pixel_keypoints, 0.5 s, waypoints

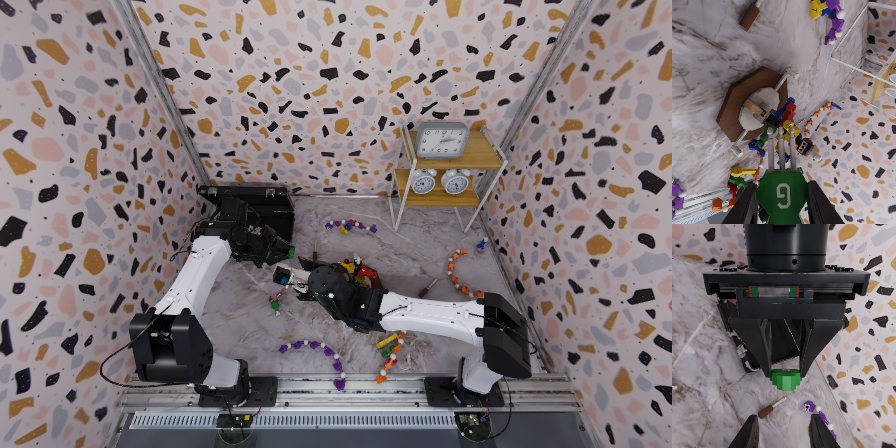R -96 108 731, -58 -39 72, 43 -89 -14, 30. L -139 77 794, 67 22 71, 45 -88 -16, 33. Camera 879, 2 -64 -77

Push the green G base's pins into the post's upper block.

R479585541452564539461537538 L415530500454535503450545497
